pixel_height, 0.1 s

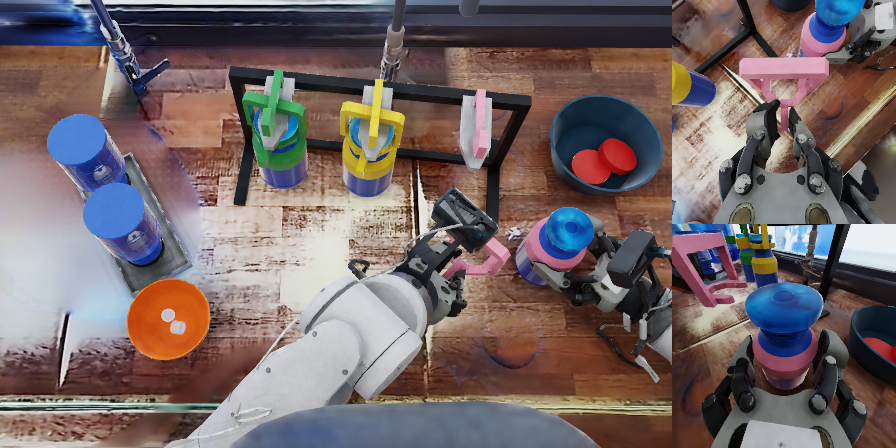R 299 817 312, -75 10 65, 66 0 76, 83. L 147 769 254, 51 70 50, 71 -1 -71, 10. Camera 893, 0 92 38, 100 0 0

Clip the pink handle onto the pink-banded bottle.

R553242075500500500492 L471270130499515500490
